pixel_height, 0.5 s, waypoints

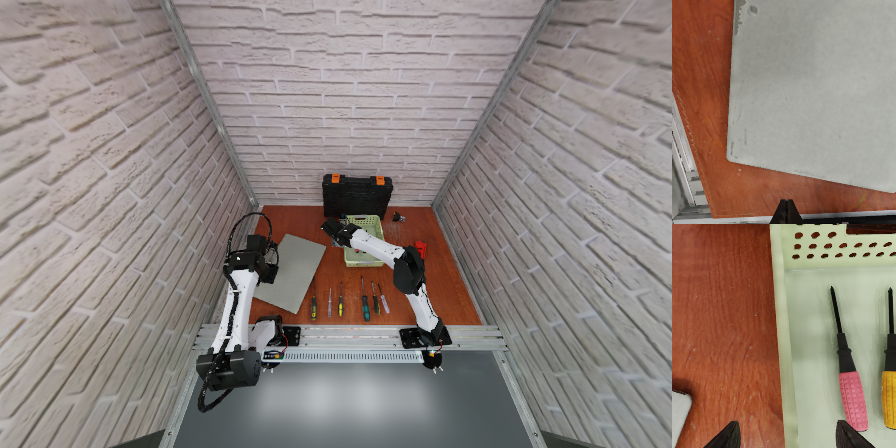R 43 775 531, 9 79 60, 100 -8 -4, 49. L -271 719 311, -11 96 26, 97 16 -20, 0. Camera 892, 1 78 62, 100 -1 0

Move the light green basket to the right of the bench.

R344239113499500497499 L250286169498512505500
